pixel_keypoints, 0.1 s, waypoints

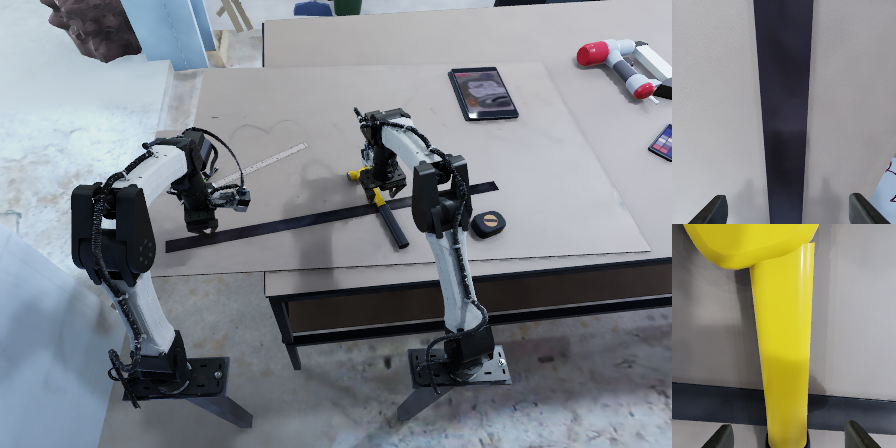R 121 -72 1060, 2 62 79, 94 -29 20, 60. L -312 -3 963, -1 56 83, 22 81 -54, 67. Camera 888, 1 -54 -84

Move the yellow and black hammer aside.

R547414508528463513555451513 L360453500375518503373479498
